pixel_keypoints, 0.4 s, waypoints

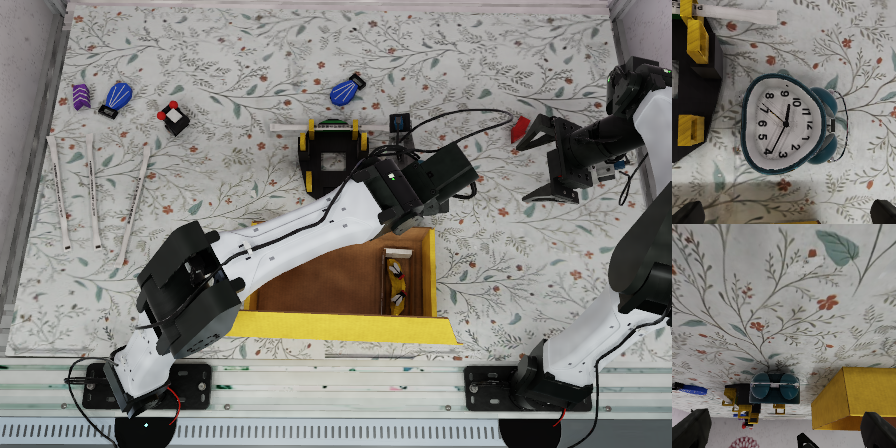R 315 -86 837, -53 26 81, -1 95 -31, 90. L 108 -60 818, 14 -21 97, 99 -4 -15, 88. Camera 867, 1 -31 -95

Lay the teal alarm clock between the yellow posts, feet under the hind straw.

R758380500686376501693471499 L563442511602429508532432512
